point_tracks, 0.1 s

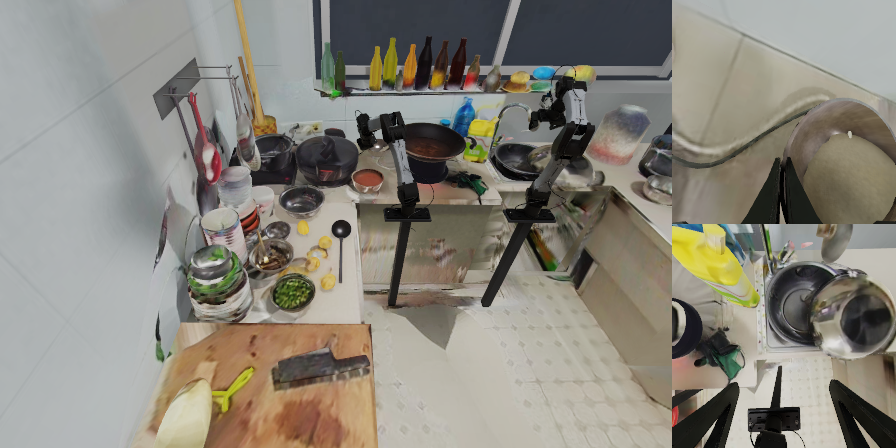R 939 -442 1537, 2 36 93, 100 2 -3, 92. L 178 -436 1927, 9 22 97, 93 -38 0, 7. Camera 1019, -1 -74 -67
0: (556.5, 109.7, 1.425)
1: (528.6, 127.3, 1.539)
2: (553.6, 127.4, 1.535)
10: (367.0, 138.1, 1.811)
11: (369.2, 147.1, 1.927)
12: (364.9, 148.9, 1.927)

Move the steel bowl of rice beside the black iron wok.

0: (556.6, 109.7, 1.425)
1: (528.6, 127.2, 1.539)
2: (553.6, 127.4, 1.535)
10: (367.0, 138.1, 1.810)
11: (372.3, 146.1, 1.927)
12: (361.5, 150.4, 1.926)
